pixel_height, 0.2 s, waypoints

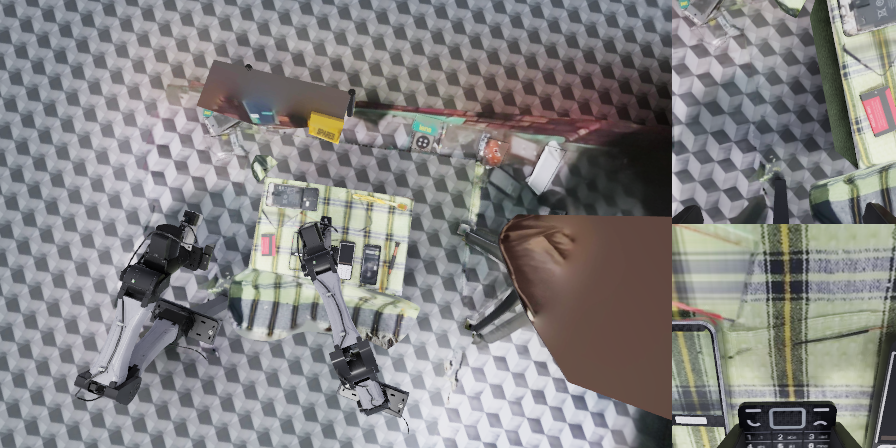R -48 1286 -16, -3 99 12, 99 4 -15, 44. L -374 1130 15, 17 92 36, 93 -3 -36, 88. Camera 1331, 0 100 5, 100 0 0

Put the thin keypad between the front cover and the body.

R322257027494500495497 L195240203503499503501
